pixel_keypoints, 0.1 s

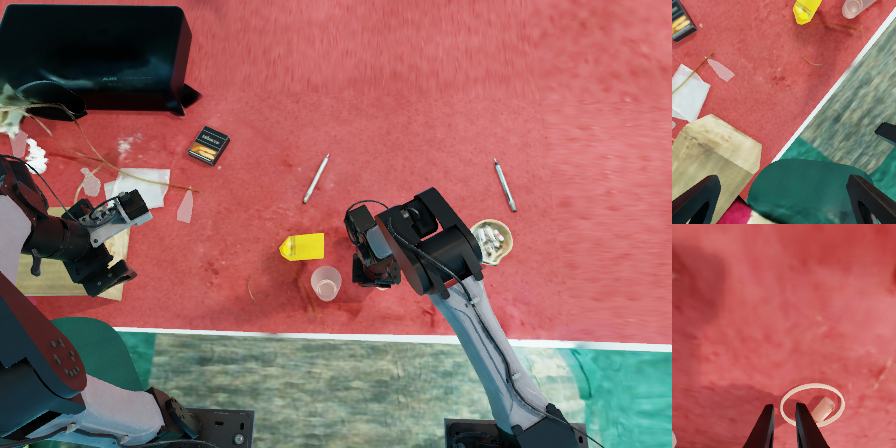R 88 127 1117, 2 38 92, 100 3 -3, 17. L -355 45 791, 23 20 95, 57 77 -29, 91. Camera 1105, 0 -35 -94

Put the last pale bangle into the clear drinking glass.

R541559497532583497545582498 L226523500298585499267500501
